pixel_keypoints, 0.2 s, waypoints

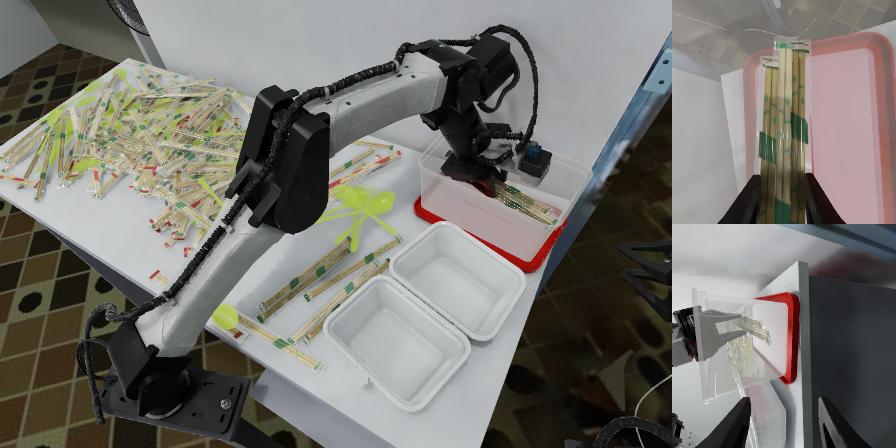R 404 53 548, -46 -31 83, 46 72 52, 49. L 261 -65 660, 59 58 56, -61 78 -16, 30. Camera 583, -10 -59 -80

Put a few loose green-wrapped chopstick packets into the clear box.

R885620500791531498795584502 L626376525648467517664438516
